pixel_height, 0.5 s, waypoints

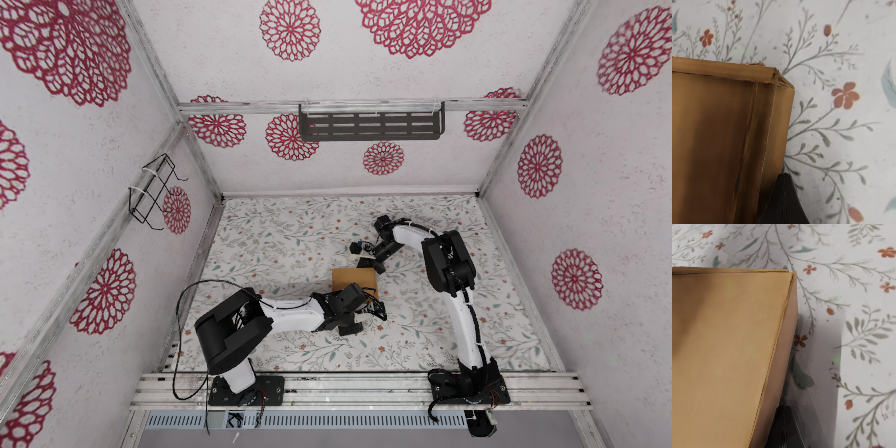R 58 878 492, -72 63 -30, -24 18 95, 0. L 50 874 326, 42 87 27, 17 21 -96, 0. Camera 891, -2 78 63, 100 2 0

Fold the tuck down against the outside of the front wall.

R357267015502500501500 L358320019500501499500
